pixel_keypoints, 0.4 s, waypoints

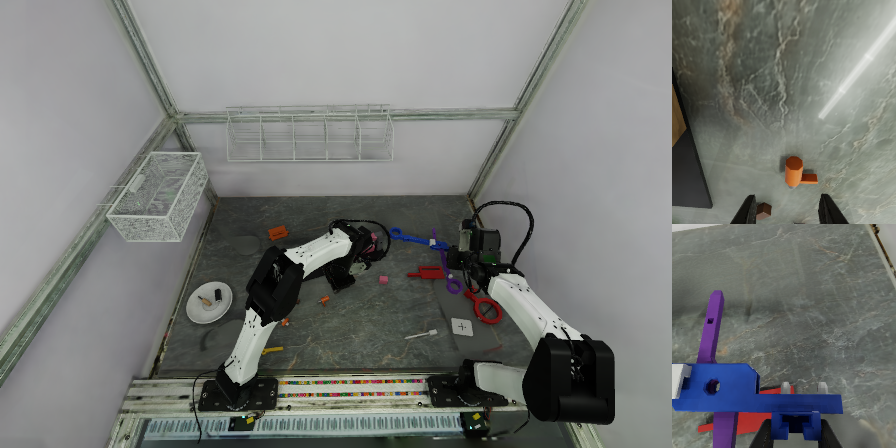R 382 95 861, 8 -9 99, 99 11 -7, 26. L -7 200 882, -19 67 72, 45 71 -55, 38. Camera 871, 1 -64 -77

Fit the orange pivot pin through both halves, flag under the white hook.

R635558500614544499625546500 L504564504500610494490584501
